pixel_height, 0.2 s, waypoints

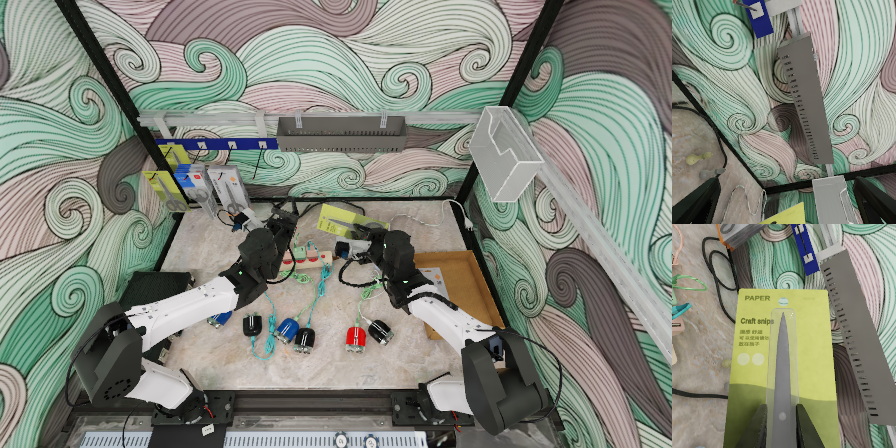R 49 633 503, -52 18 84, 26 -90 35, 20. L -137 573 518, 15 3 99, 31 -95 -2, 95. Camera 883, -1 77 64, 100 1 0

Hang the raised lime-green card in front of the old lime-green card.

R345220289526494504494 L287212311501498500501
